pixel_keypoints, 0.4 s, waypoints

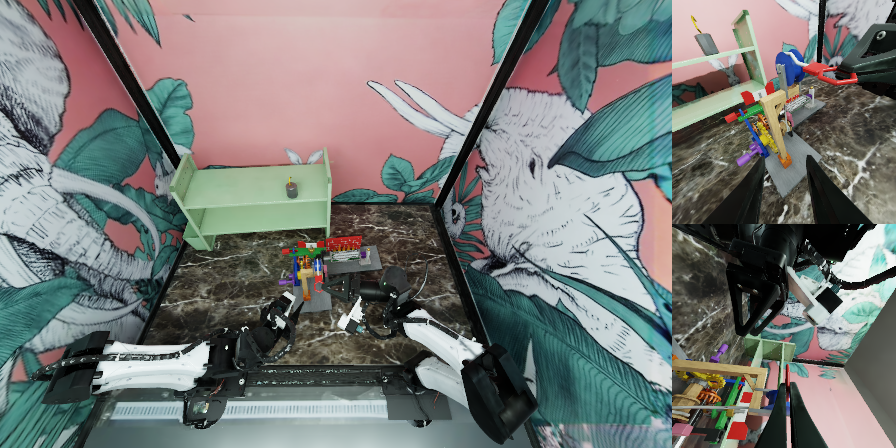R -26 175 688, -100 -8 2, 2 -52 -85, 3. L -121 226 724, 45 -52 73, 86 48 -18, 41. Camera 891, 2 -63 -77

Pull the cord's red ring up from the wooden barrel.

R534603520491598517490596527 L432668500466623501451608499
